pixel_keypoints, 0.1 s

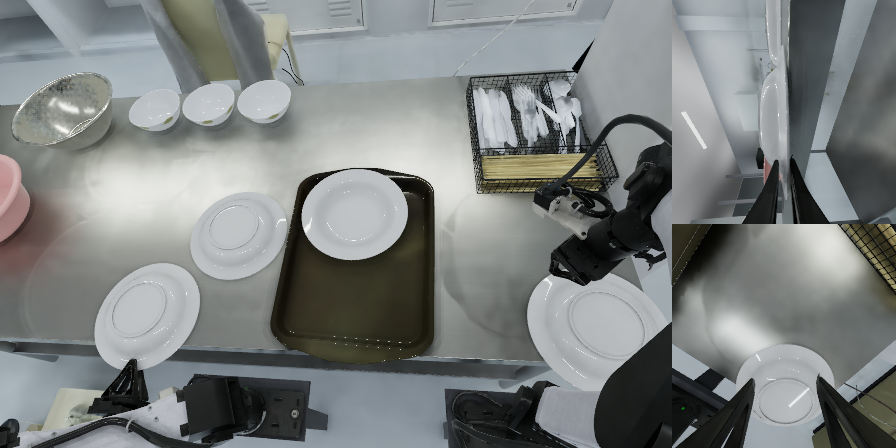R 382 57 603, 2 34 94, 80 -57 19, 60. L -398 281 725, 1 -83 55, 14 55 82, 9. Camera 713, -13 -50 -86

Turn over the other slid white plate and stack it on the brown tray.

R798532484721583485759543488 L272814480298710479291706489
